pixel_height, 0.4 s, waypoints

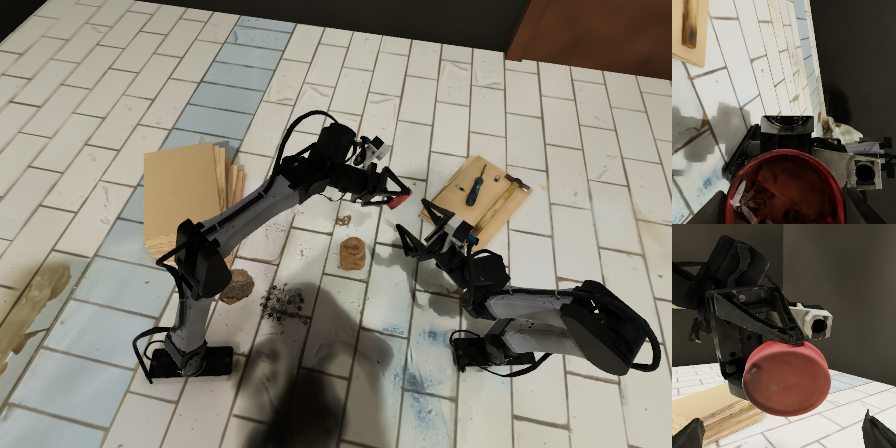R 182 693 432, -65 -40 64, 70 0 71, 85. L 144 671 471, 93 34 -12, 29 -91 -29, 63. Camera 991, 1 86 51, 100 -1 0

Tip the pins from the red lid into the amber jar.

R408209302502504497501 L397196320500500500459
